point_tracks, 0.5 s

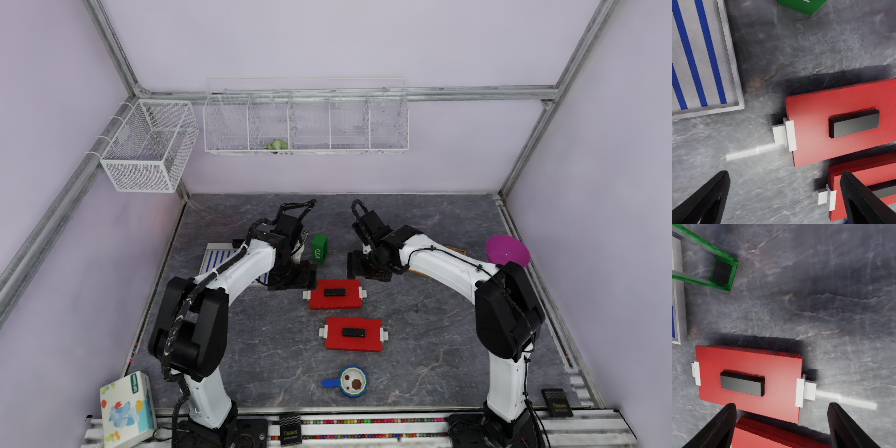R 68 134 926, -27 38 88, 96 12 25, 65. L -98 165 913, 23 50 84, 97 -6 -23, 82. Camera 894, 1 -64 -77
0: (377.8, 260.4, 0.820)
1: (346.1, 271.8, 0.915)
2: (375.4, 274.4, 0.936)
10: (283.6, 267.9, 0.812)
11: (317.8, 285.0, 0.901)
12: (282.0, 285.6, 0.925)

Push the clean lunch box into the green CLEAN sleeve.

0: (382.6, 259.0, 0.852)
1: (339.9, 261.7, 0.921)
2: (362.4, 251.7, 0.972)
10: (266.2, 273.9, 0.820)
11: (312.2, 294.0, 0.871)
12: (287.9, 272.1, 0.947)
